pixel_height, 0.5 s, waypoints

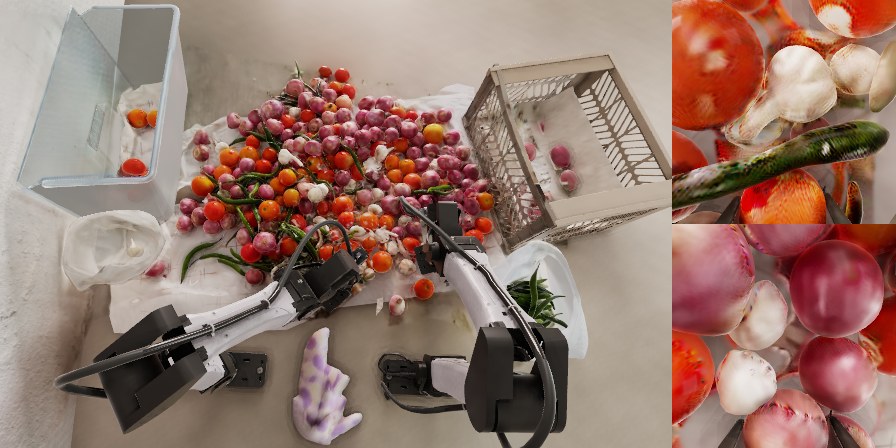R 260 810 210, 25 95 21, 93 -29 21, 44. L 10 812 152, 30 91 29, 64 4 -77, 40. Camera 837, 1 94 34, 100 -1 0

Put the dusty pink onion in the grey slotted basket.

R438257039501500500497 L333283036501500499498
